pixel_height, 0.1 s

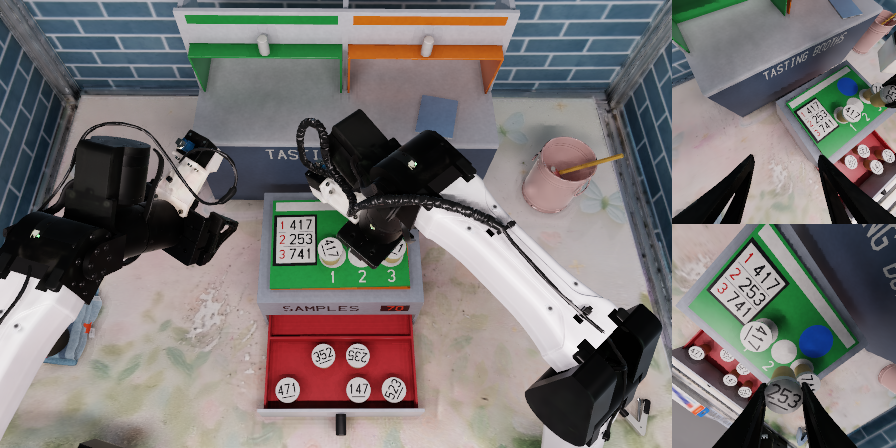R 40 662 308, -13 98 16, 64 -4 76, 36. L -172 618 327, 40 75 52, 83 -6 -56, 66. Camera 867, -1 89 45, 100 1 0

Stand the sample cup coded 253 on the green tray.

R361235207501497507495 L211215249500500500501
